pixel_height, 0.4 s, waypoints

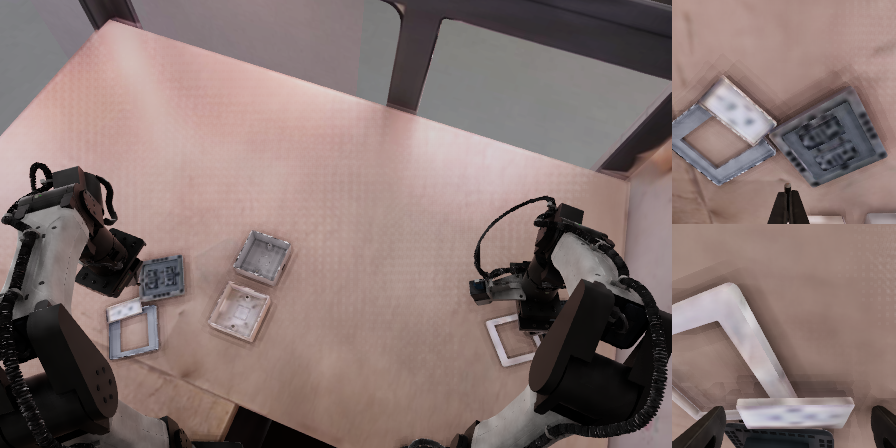R 382 820 244, 14 98 -14, 10 13 99, 88. L -345 750 272, 0 100 -2, 37 2 93, 2. Camera 839, 2 89 46, 100 -2 0

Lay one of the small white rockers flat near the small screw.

R525311016500500501460 L137281087501505500498
